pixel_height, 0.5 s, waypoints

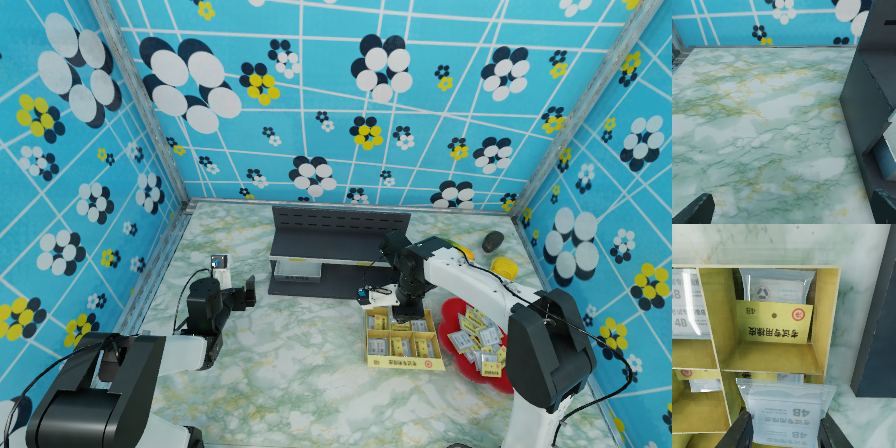R 182 728 366, 0 100 2, 3 -2 100, 37. L -244 715 448, 1 40 92, 100 -1 -1, 93. Camera 797, 2 74 67, 100 -3 0

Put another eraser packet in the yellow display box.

R402314074498500500496 L234279082500500500500
